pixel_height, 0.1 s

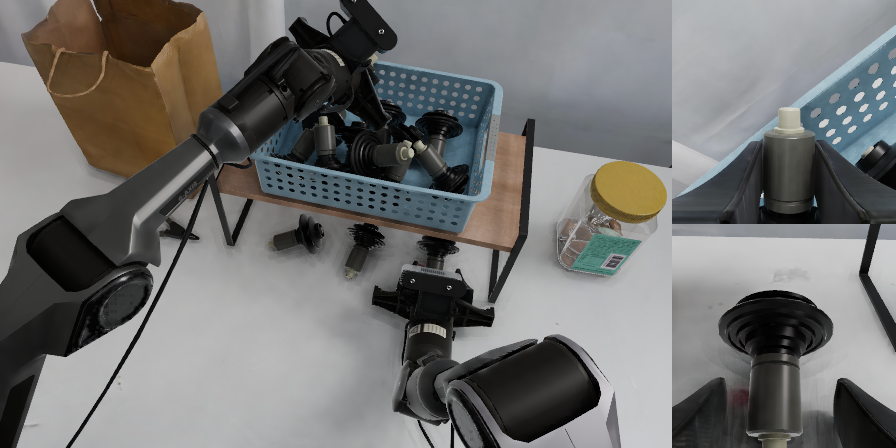R 145 709 398, 20 36 91, 98 0 -21, 55. L 29 489 582, 33 58 75, 66 43 -62, 26. Camera 729, 0 82 57, 100 0 0

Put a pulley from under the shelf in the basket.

R433271021500499500501 L357072235501500500474
